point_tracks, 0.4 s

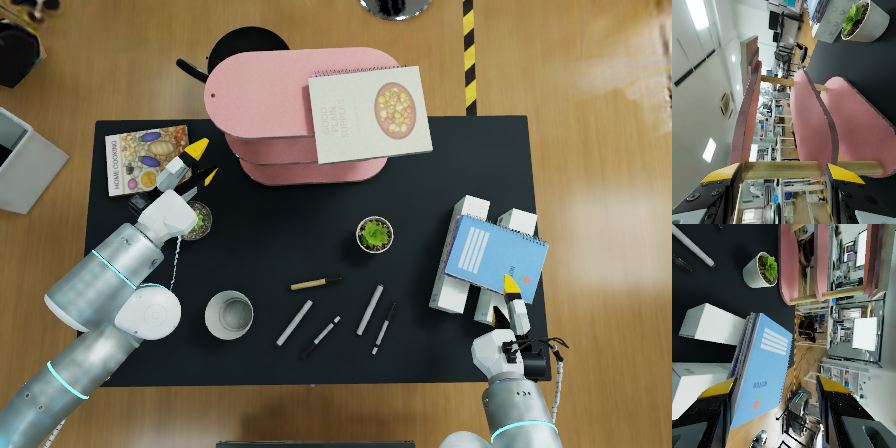R 340 145 950, -1 -67 75, -1 -75 -67, 89. L -262 -140 955, 61 -71 35, -6 40 91, 90. Camera 1207, 0 -18 -98
0: (519.3, 344.8, 0.861)
1: (495.6, 311.0, 0.987)
2: (507.7, 276.7, 0.914)
10: (166.1, 195.9, 0.913)
11: (214.0, 169.7, 1.005)
12: (204.0, 141.2, 0.905)

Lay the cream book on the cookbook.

0: (519.3, 344.7, 0.861)
1: (495.7, 311.0, 0.987)
2: (507.7, 276.5, 0.913)
10: (197.6, 204.4, 0.866)
11: (248.7, 174.0, 0.947)
12: (239.6, 149.1, 0.843)
